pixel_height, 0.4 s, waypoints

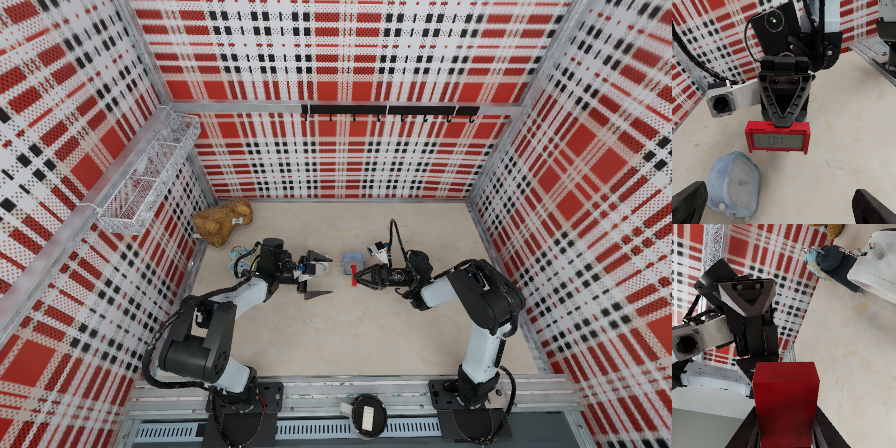R 78 749 415, -100 2 0, 2 95 30, 33. L -8 724 405, 98 20 8, 1 33 -94, 90. Camera 888, 1 77 64, 100 -2 0

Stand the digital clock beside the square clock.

R357276147503500502467 L329276165500500500501
